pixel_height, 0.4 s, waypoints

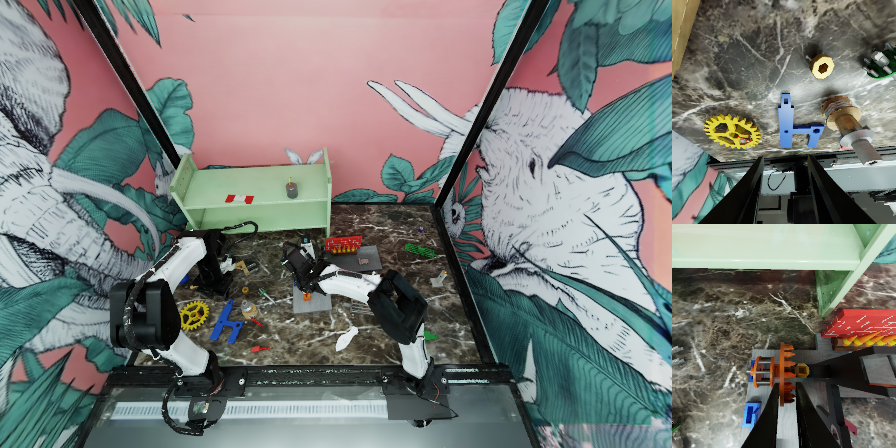R -83 795 467, -9 68 73, 99 0 12, 14. L -366 792 331, -3 96 -27, 99 -1 -17, 44. Camera 891, 2 77 63, 100 -2 0

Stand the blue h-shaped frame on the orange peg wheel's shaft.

R309262096500500500486 L222297080489499503501
